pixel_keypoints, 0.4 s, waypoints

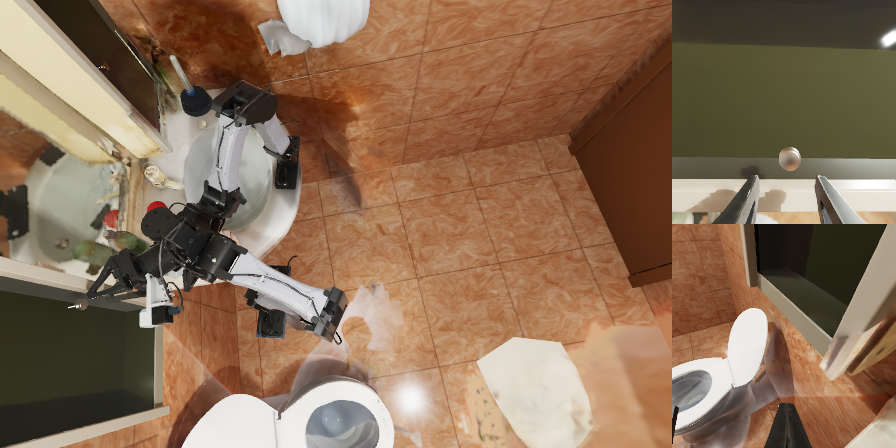R -378 160 911, -32 95 4, -94 -32 13, 0. L -425 129 654, -83 54 -15, -5 -32 -95, 42. Camera 1058, 0 -35 -94

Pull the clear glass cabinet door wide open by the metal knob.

L306566488234617493257623486
